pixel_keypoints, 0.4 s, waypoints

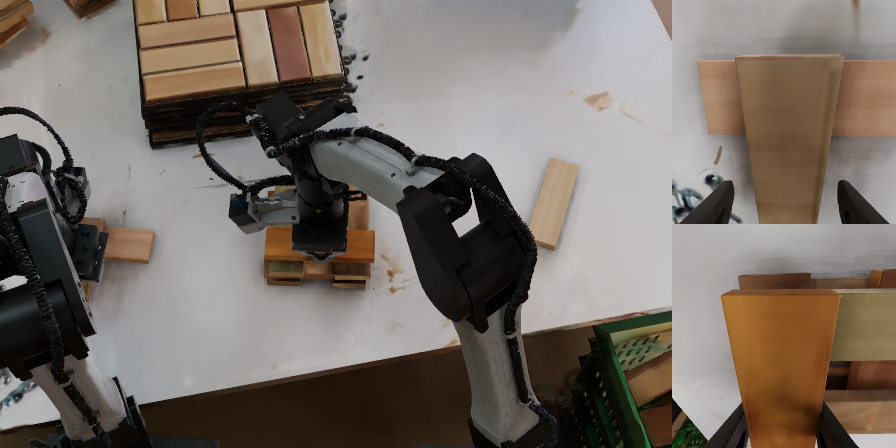R -18 25 1195, 1 50 86, 5 -86 50, 43. L -354 60 1216, 0 37 93, 100 9 -3, 69. Camera 1112, 0 -51 -86

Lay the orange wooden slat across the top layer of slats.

R485466510487547518487528500 L214511511275567508208558510
